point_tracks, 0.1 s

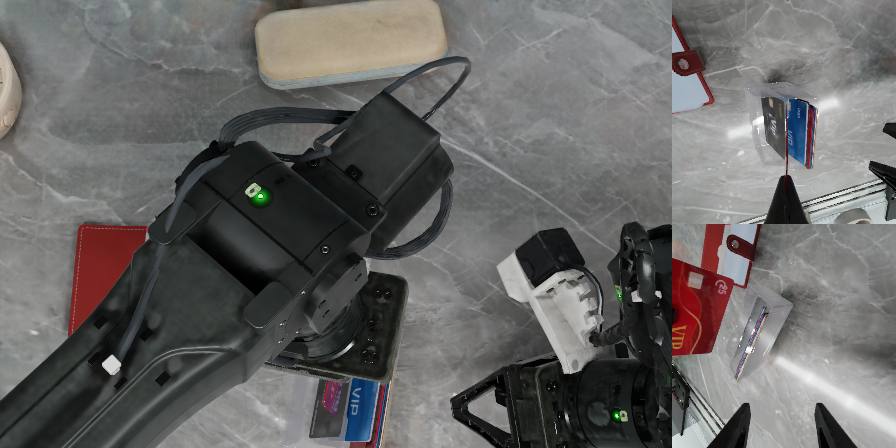R 112 129 653, -63 13 77, 76 -9 64, 48. L 1 85 627, 14 35 93, 97 16 -21, 0. Camera 752, 0 -35 -94
0: (637.0, 405.6, 0.561)
1: (458.9, 411.3, 0.631)
2: (519.8, 391.2, 0.675)
10: (307.5, 299.5, 0.516)
11: (351.2, 348.6, 0.625)
12: (323.1, 343.2, 0.629)

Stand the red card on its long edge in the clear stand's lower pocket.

0: (634.0, 394.1, 0.553)
1: (460.4, 395.4, 0.629)
2: (519.3, 393.5, 0.665)
10: (307.2, 310.0, 0.525)
11: (331.1, 358.8, 0.636)
12: (303.5, 353.6, 0.638)
